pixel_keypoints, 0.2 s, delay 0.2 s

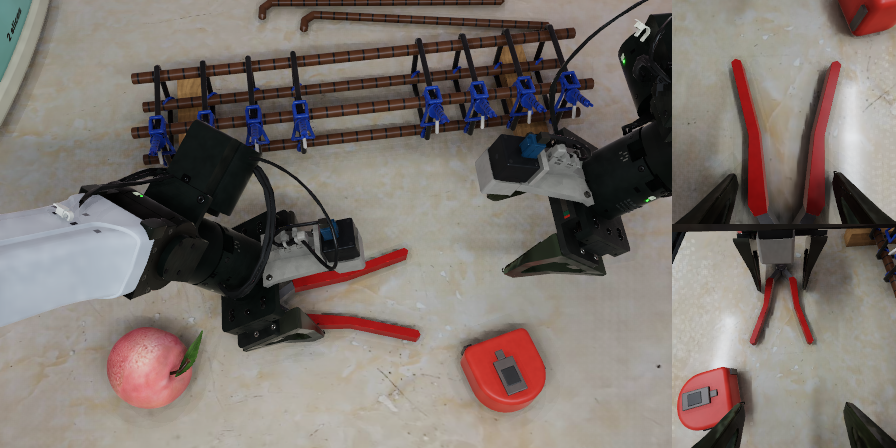R 158 5 679, -67 40 63, -8 -88 47, 76. L -28 72 743, 61 33 72, 10 87 -48, 74. Camera 710, -1 -47 -88

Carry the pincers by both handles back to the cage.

R790422501680578502661444500 L343506416454615434428477436
